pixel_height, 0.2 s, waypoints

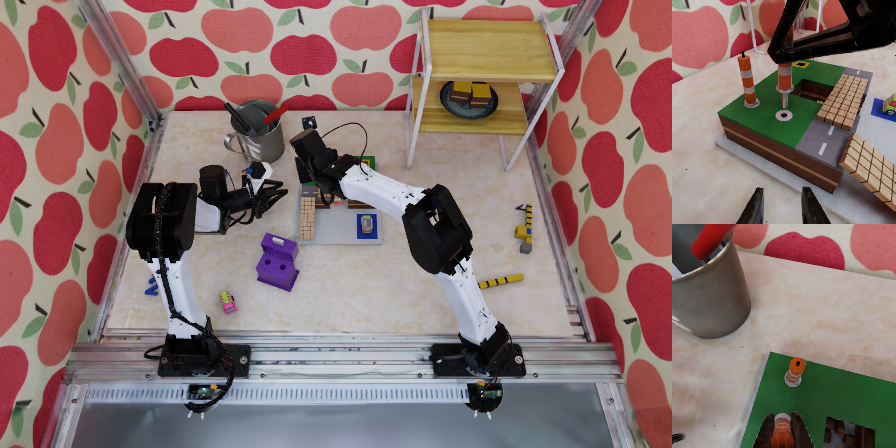R -70 838 653, -19 65 74, 97 0 25, 11. L -159 899 606, 84 26 47, 49 0 -87, 26. Camera 968, -1 87 48, 100 1 0

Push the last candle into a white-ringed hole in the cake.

R314161122500500500489 L281189070500500500500
